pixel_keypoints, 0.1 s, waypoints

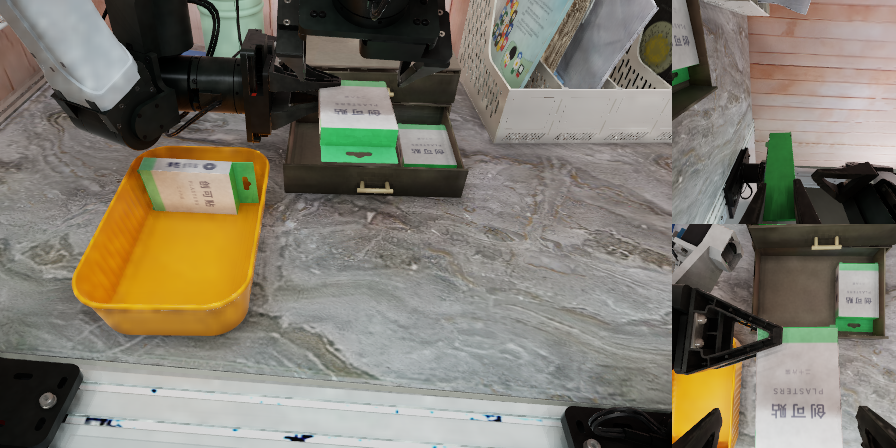R 16 -139 428, -10 31 95, 99 3 9, 88. L -6 -142 504, 100 4 3, 5 -75 -65, 17. Camera 397, 3 -73 -69

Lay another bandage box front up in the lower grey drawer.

R543123500462264501574277500 L380293494494275496493318491
